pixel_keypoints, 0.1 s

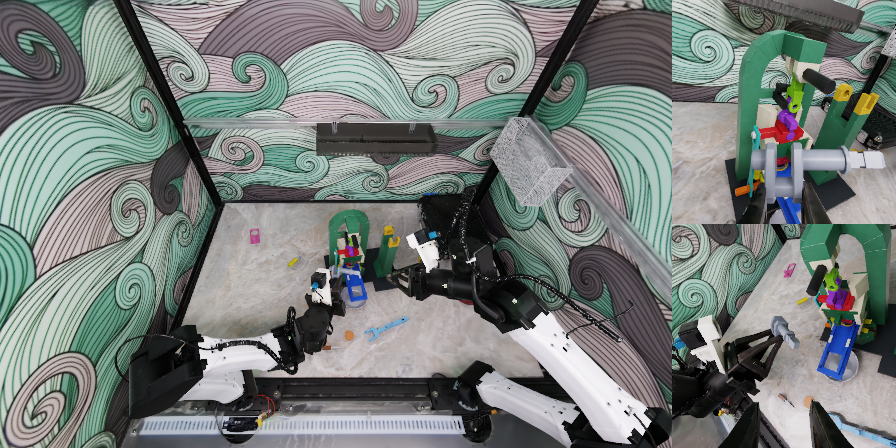R 142 123 661, -75 -1 66, 66 -7 75, 35. L -3 155 768, 30 -67 67, 94 10 -33, 24. Camera 887, 0 -64 -76

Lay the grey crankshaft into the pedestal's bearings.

R609587500552580496565573504 L490630499513574480507572474
